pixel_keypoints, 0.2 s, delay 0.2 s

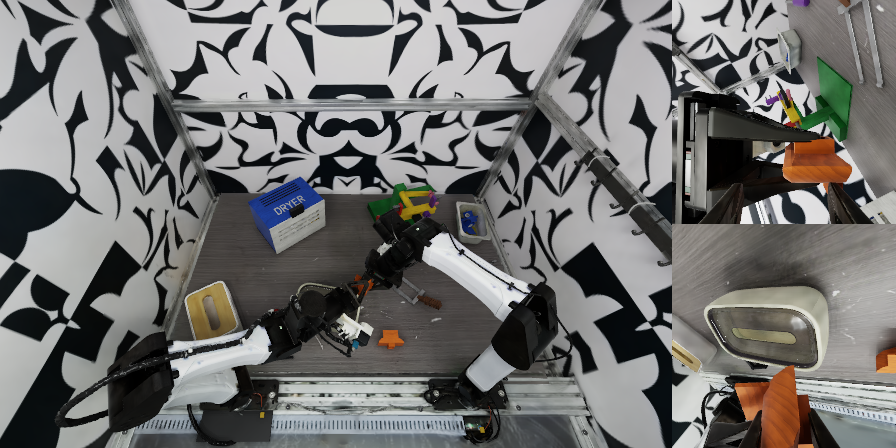R 85 163 776, -48 61 63, 83 55 10, 29. L 61 167 742, 74 -37 57, -39 45 80, 56. Camera 894, 0 -62 -78

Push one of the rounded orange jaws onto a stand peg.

R558553498528585500533590497 L479643486508614495523600490
